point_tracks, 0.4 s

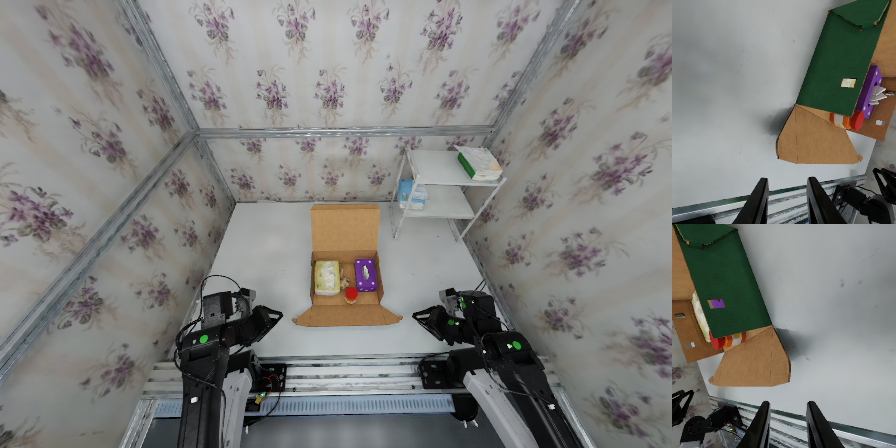R 259 293 654, -54 14 83, 64 71 29, 27. L -182 286 640, 51 13 85, 66 -70 -28, 28. Camera 788, 1 -64 -77
0: (459.3, 328.8, 0.554)
1: (415.6, 314.1, 0.647)
2: (423.5, 322.8, 0.661)
10: (240.9, 330.4, 0.538)
11: (280.7, 313.8, 0.633)
12: (271.7, 322.8, 0.647)

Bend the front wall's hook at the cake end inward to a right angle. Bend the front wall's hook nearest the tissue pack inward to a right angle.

0: (459.3, 328.4, 0.554)
1: (415.2, 313.7, 0.645)
2: (423.2, 322.7, 0.660)
10: (245.4, 326.8, 0.564)
11: (285.0, 315.4, 0.652)
12: (276.4, 324.6, 0.666)
